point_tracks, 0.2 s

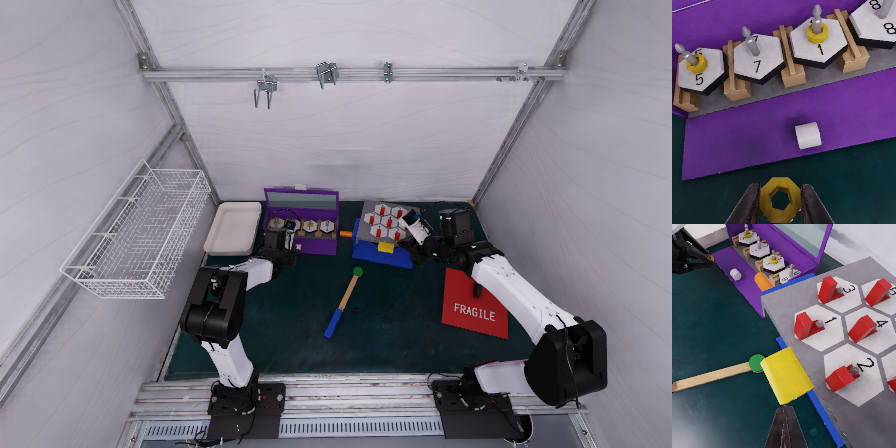R 199 60 822, -61 -2 80, 66 -56 49, 0. L -176 91 995, 7 -13 99, 95 30 -3, 22. Camera 887, 0 -66 -75
0: (437.5, 247.3, 0.727)
1: (399.9, 245.9, 0.817)
2: (403.5, 241.8, 0.827)
10: (278.8, 256.9, 0.876)
11: (293.4, 250.4, 0.994)
12: (282.6, 246.9, 0.995)

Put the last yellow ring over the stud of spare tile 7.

0: (437.4, 247.3, 0.726)
1: (399.8, 245.8, 0.817)
2: (403.5, 241.8, 0.827)
10: (278.1, 243.7, 0.892)
11: (292.7, 229.9, 1.001)
12: (282.8, 228.6, 1.003)
